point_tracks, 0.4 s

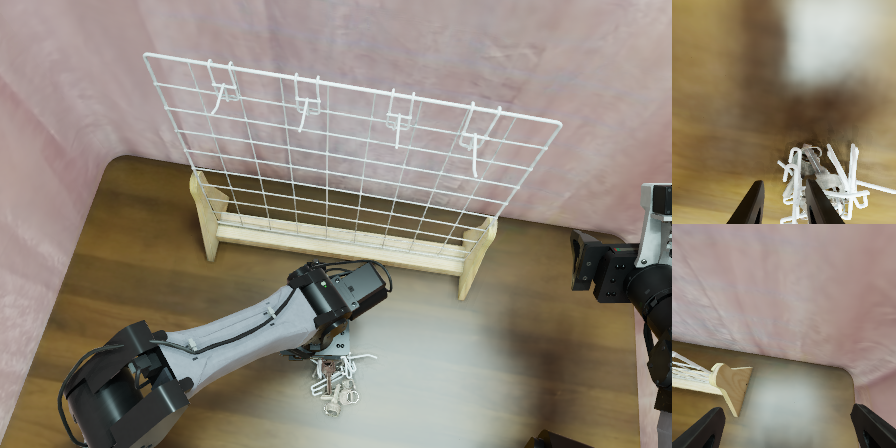R 349 17 694, -1 -53 85, 100 0 1, 92. L -35 198 896, -5 42 91, 100 2 5, 32. Camera 947, 1 -40 -92
0: (664.2, 299.5, 0.592)
1: (570.5, 237.8, 0.693)
2: (659.6, 237.5, 0.694)
10: (315.7, 327.6, 0.788)
11: (330.1, 346.3, 0.898)
12: (298.2, 346.1, 0.895)

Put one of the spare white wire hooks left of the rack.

10: (317.0, 328.5, 0.801)
11: (331.7, 345.1, 0.911)
12: (303.0, 344.6, 0.910)
